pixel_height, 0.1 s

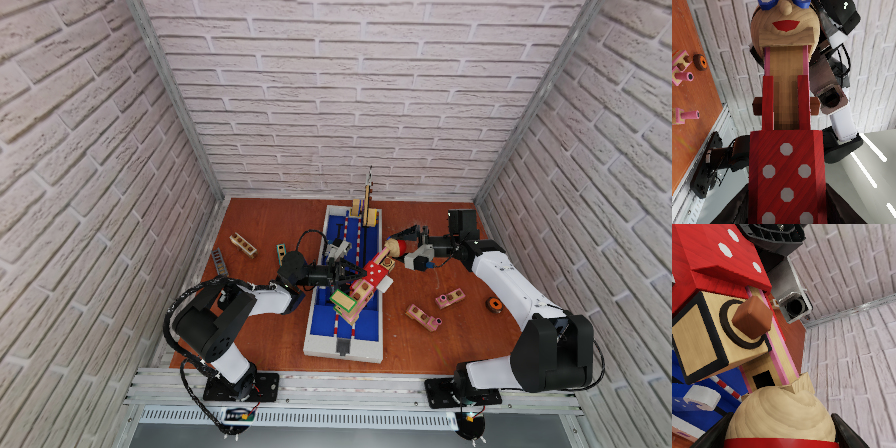R 174 634 432, -93 30 20, -16 -84 52, 59. L 77 651 345, 99 -10 -9, -10 -99 -7, 46. Camera 890, 1 78 63, 100 -1 0

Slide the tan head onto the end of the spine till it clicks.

R396247256499500501459 L362278233492504505454
